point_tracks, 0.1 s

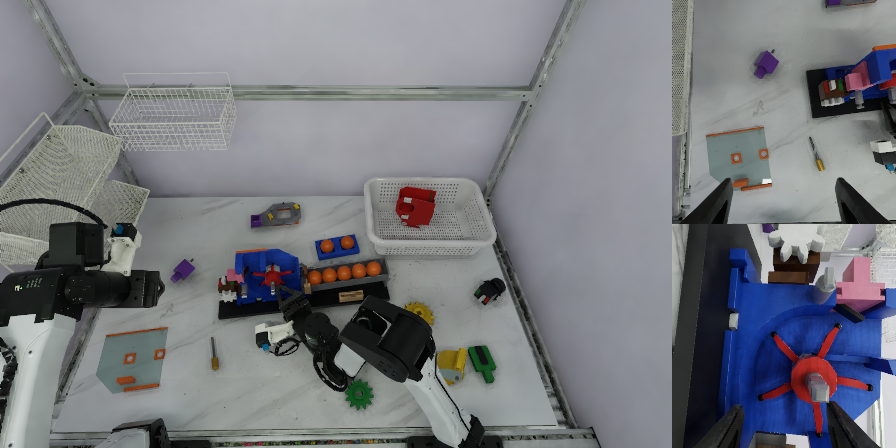R -135 182 925, -60 -56 58, -8 -68 -73, 58. L -379 125 706, -1 17 99, 100 0 1, 71. Camera 891, 1 -65 -76
0: (308.8, 329.6, 0.856)
1: (285.5, 303.4, 0.954)
2: (279.8, 287.0, 0.897)
10: (102.5, 289.0, 0.587)
11: (164.5, 288.3, 0.706)
12: (117.1, 288.3, 0.705)

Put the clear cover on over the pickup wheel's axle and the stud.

0: (309.4, 328.8, 0.838)
1: (284.4, 300.2, 0.932)
2: (280.3, 284.0, 0.872)
10: (102.5, 289.0, 0.587)
11: (164.5, 288.4, 0.706)
12: (117.3, 288.4, 0.705)
